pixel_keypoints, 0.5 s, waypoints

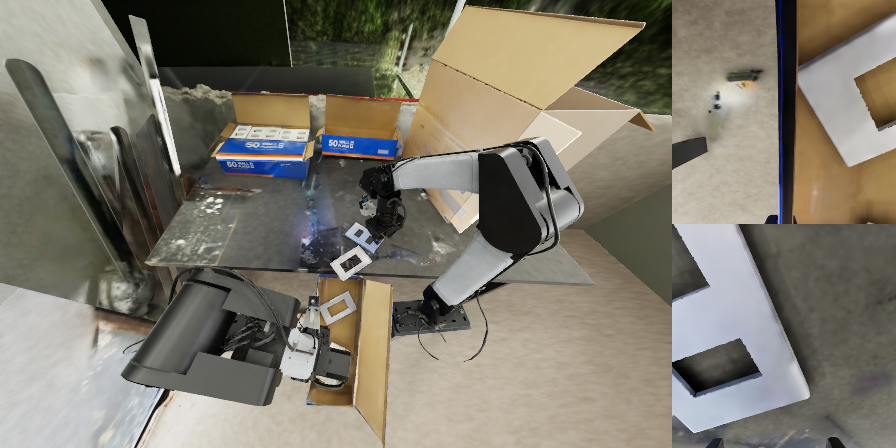R 154 46 620, 9 66 75, 86 -43 27, 47. L -70 336 597, -1 20 98, 100 7 0, 4. Camera 559, 4 -60 -80

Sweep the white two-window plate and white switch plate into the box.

R545463534529491576550500522 L473682500481658500476657500
